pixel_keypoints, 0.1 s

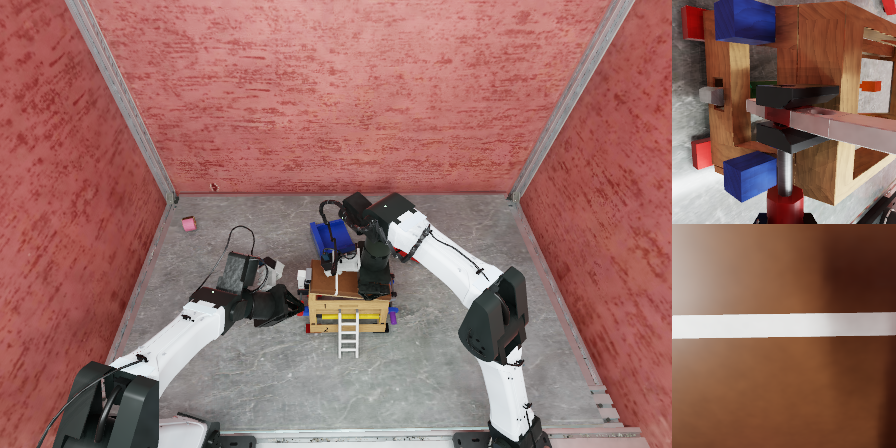R 74 133 837, -9 63 77, -1 -78 63, 82. L -89 195 826, 67 23 70, 71 -46 -53, 14. Camera 885, 1 -64 -77

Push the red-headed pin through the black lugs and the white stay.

R540541500532602516531568485 L419616505465620509459624500
